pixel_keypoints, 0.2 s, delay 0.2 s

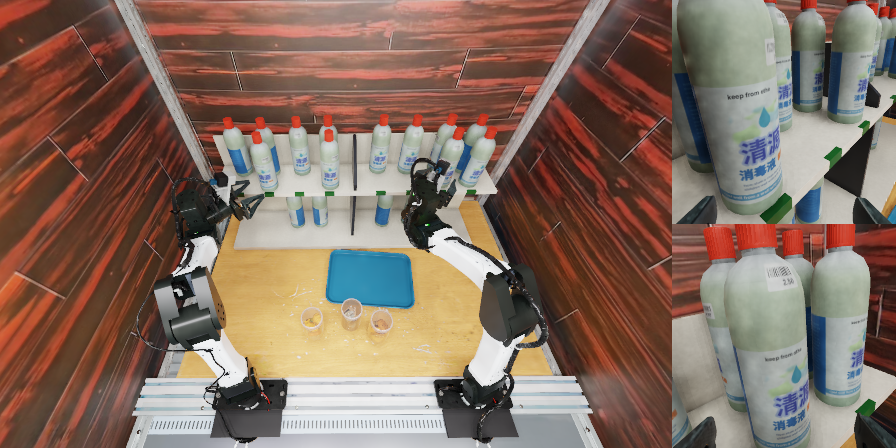R 315 -142 816, 60 -65 46, 80 51 -32, 76. L -253 -103 828, 72 -56 41, 69 59 -42, 76. Camera 902, -1 -63 -78

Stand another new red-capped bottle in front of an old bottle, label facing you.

R581502533580456544612475536 L388510539432495530414468543
